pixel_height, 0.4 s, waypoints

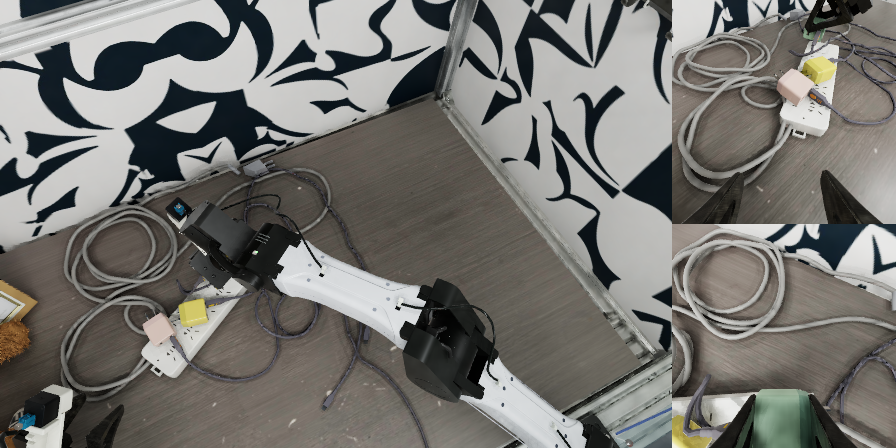R -229 694 321, -53 75 40, 60 -1 80, 41. L -365 693 63, 24 52 82, 96 -2 -27, 65. Camera 776, -1 88 47, 100 1 0

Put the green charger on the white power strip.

R217258053498500498459 L097408083500500500501
